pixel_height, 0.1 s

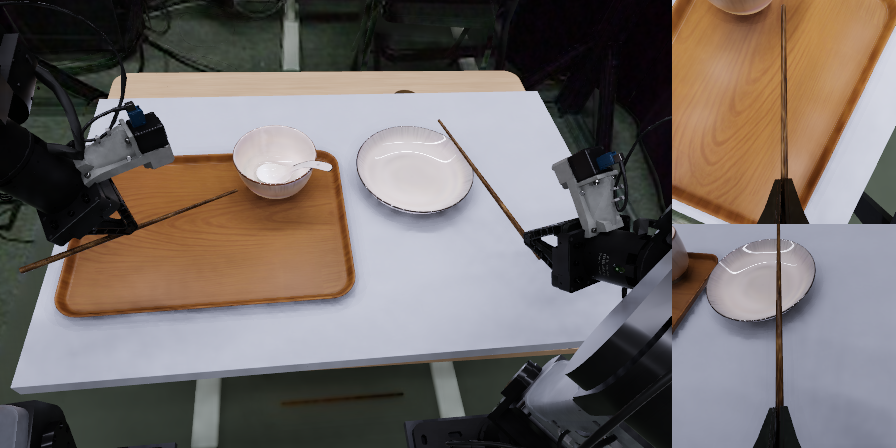R 272 471 334, -42 64 65, 89 15 42, 5. L -215 444 318, 38 91 17, 55 -7 -83, 4. Camera 550, 4 80 59, 100 -5 0

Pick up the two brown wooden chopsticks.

R542214114520473494495 L148204131514529494496
